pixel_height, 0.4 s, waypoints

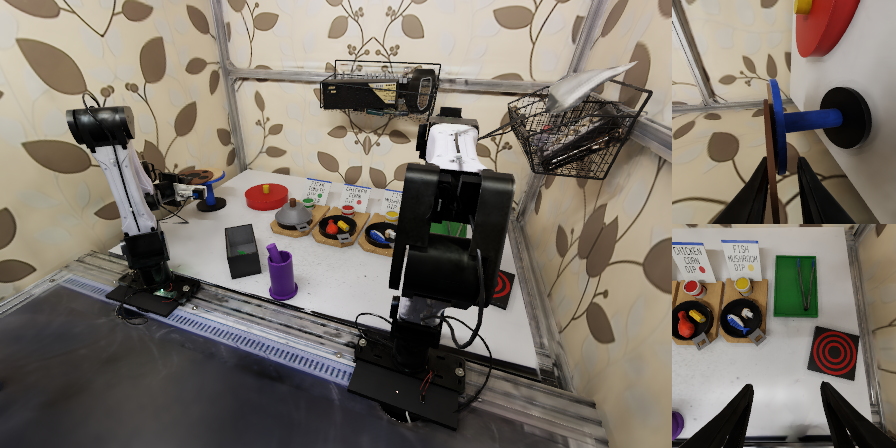R 217 332 602, 20 83 53, 94 0 -35, 68. L -483 417 937, 28 19 94, -7 98 -18, 30. Camera 533, 0 52 85, 100 0 0

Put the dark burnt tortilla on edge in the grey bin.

R434211201500500500501 L189187111498501499503
